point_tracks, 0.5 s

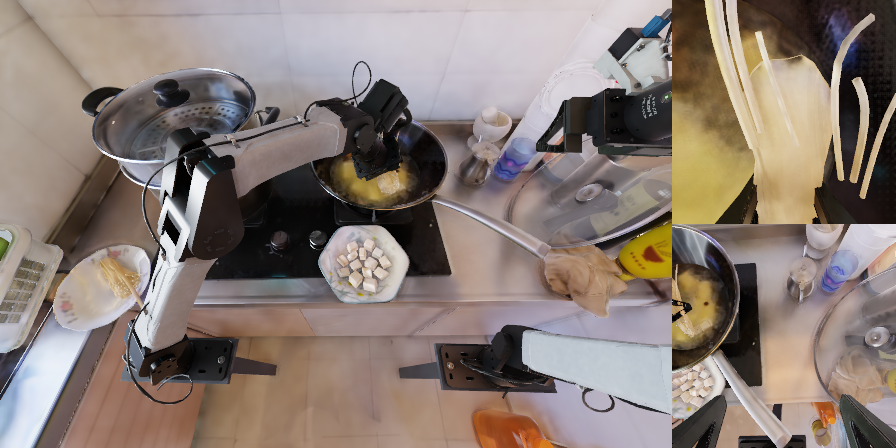R 360 -117 366, 2 6 100, 100 4 -3, 92. L 123 -138 607, 44 9 90, 87 -30 -40, 34. Camera 569, -1 -53 -85
0: (689.6, 101.0, 0.247)
1: (537.8, 144.4, 0.368)
2: (614.5, 147.0, 0.365)
10: (370.4, 151.4, 0.499)
11: (396.0, 164.2, 0.596)
12: (375.3, 172.6, 0.618)

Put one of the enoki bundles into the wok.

0: (689.7, 100.9, 0.246)
1: (537.8, 144.2, 0.368)
2: (614.5, 146.8, 0.365)
10: (369.6, 155.5, 0.519)
11: (393.1, 167.9, 0.618)
12: (373.2, 175.6, 0.638)
